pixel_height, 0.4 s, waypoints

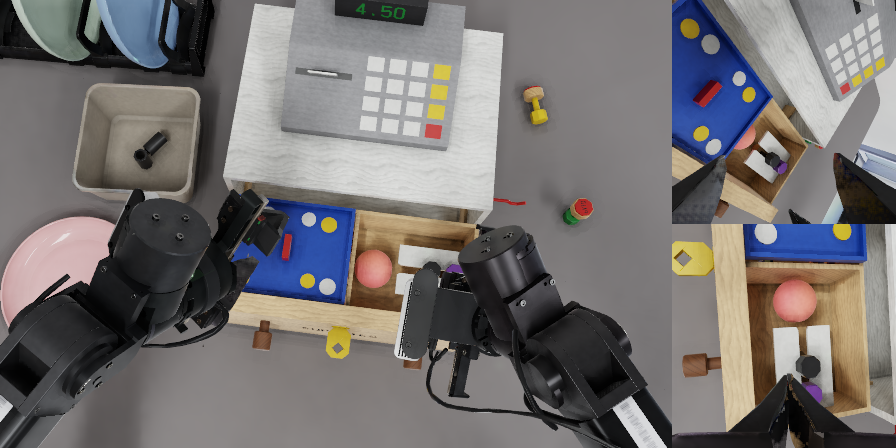R 125 704 117, -29 90 32, 18 -27 94, 0. L -60 631 161, 49 72 49, 50 -70 52, 62. Camera 907, 2 96 28, 100 -2 0

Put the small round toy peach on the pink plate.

R505325207497503492500 L292246249482486502501
